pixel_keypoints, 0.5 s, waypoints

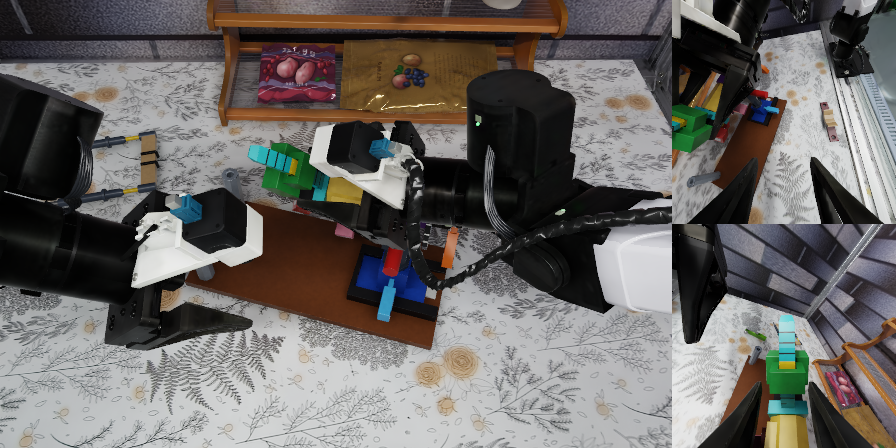R -16 -42 506, -91 -13 40, 20 -97 16, 49. L -84 53 443, 75 26 61, 5 89 -44, 57. Camera 590, 1 -59 -81

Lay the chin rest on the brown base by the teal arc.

R620446471482484472499370472 L341587507452735512448604541
